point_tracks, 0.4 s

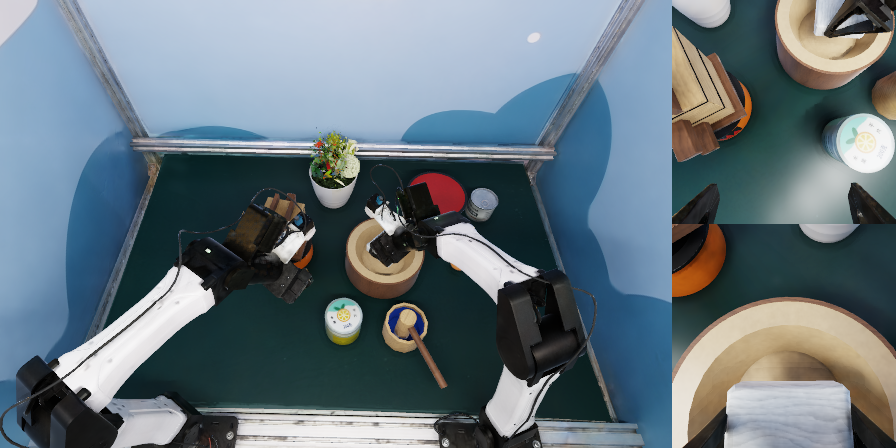R 116 46 936, -37 16 91, 73 -55 40, 74. L -90 91 785, 36 14 92, 75 55 -37, 86. Camera 901, 1 -56 -83
0: (411.5, 236.6, 0.826)
1: (370.7, 254.6, 0.917)
2: (397.1, 232.3, 0.955)
10: (259.6, 266.8, 0.674)
11: (310.5, 284.8, 0.765)
12: (273.8, 253.7, 0.804)

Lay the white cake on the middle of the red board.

0: (413.5, 232.1, 0.811)
1: (376.6, 242.9, 0.910)
2: (391.5, 230.0, 0.930)
10: (259.6, 266.8, 0.674)
11: (310.5, 284.9, 0.765)
12: (273.6, 253.6, 0.804)
